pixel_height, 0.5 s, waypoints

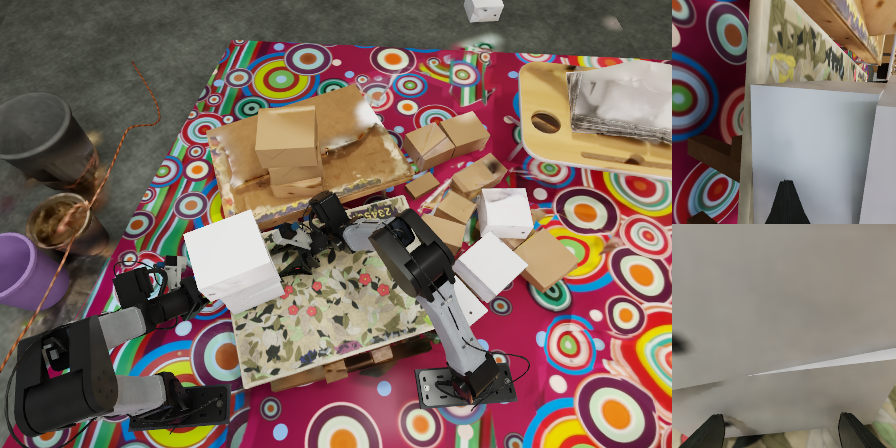R -152 899 348, -88 29 -38, -35 14 93, 67. L -297 898 282, 67 54 52, 50 -84 22, 0. Camera 933, -1 89 45, 100 1 0

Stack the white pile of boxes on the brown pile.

R276265032503497503501 L222287035499500498500
